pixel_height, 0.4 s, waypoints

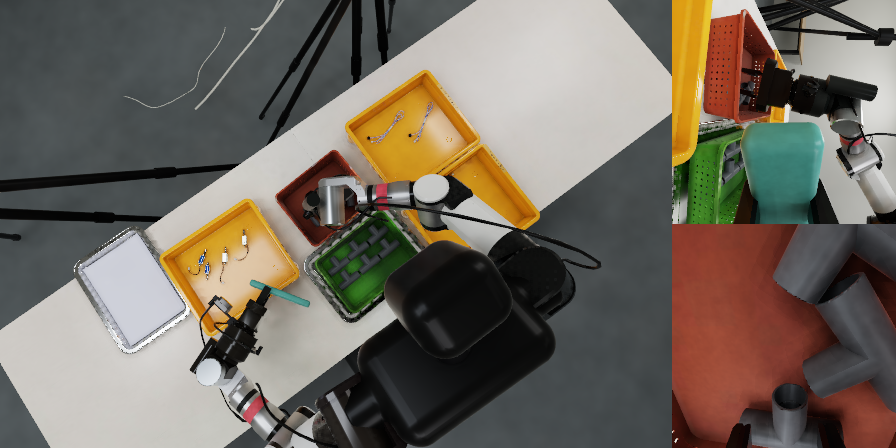R -53 1227 181, -17 98 4, 62 14 -77, 36. L -193 1073 -69, 33 18 93, 6 -98 17, 28. Camera 1271, 0 99 11, 100 0 0

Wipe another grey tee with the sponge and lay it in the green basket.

R319211020499500500464 L266291198500500500472
